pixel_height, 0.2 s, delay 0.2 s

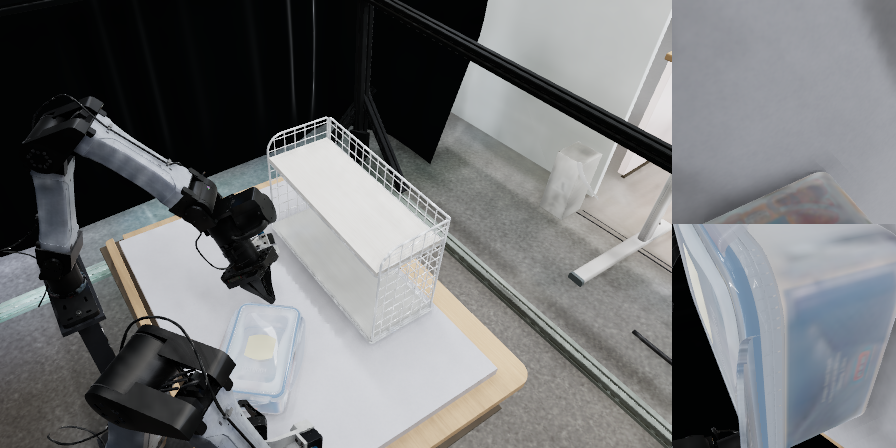R -145 827 428, -18 39 90, -5 91 -41, 34. L -125 845 684, 47 83 -31, 86 -51 -5, 0. Camera 901, 0 69 73, 100 0 0

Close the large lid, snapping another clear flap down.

R245419053500501499492 L270297056
